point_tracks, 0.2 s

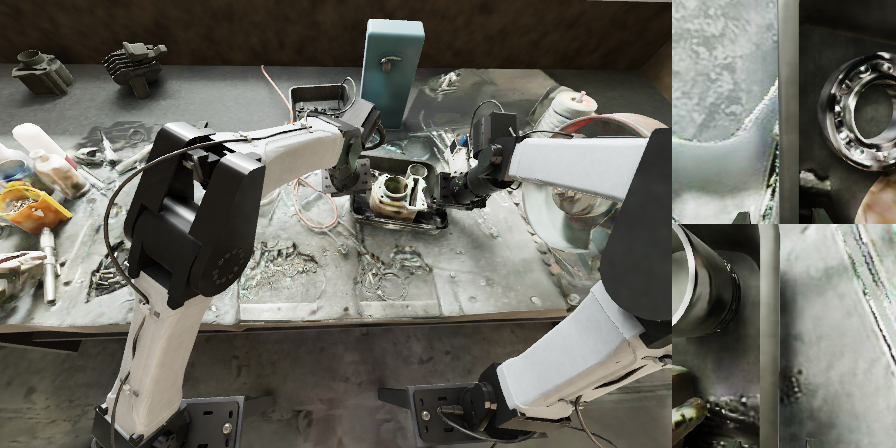R 242 -55 635, -14 16 98, 99 10 13, 30. L 35 -82 647, 17 20 97, 98 -8 -15, 29. Camera 538, 3 -50 -86
0: (472.9, 185.1, 0.517)
1: (430.2, 199.3, 0.632)
2: (450.5, 201.6, 0.638)
10: (343.6, 169.7, 0.531)
11: (361.0, 188.4, 0.644)
12: (340.4, 190.6, 0.651)

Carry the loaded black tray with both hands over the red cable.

0: (472.9, 185.1, 0.518)
1: (430.1, 199.3, 0.632)
2: (450.0, 201.5, 0.638)
10: (343.6, 169.7, 0.531)
11: (361.0, 188.5, 0.644)
12: (340.3, 190.7, 0.651)
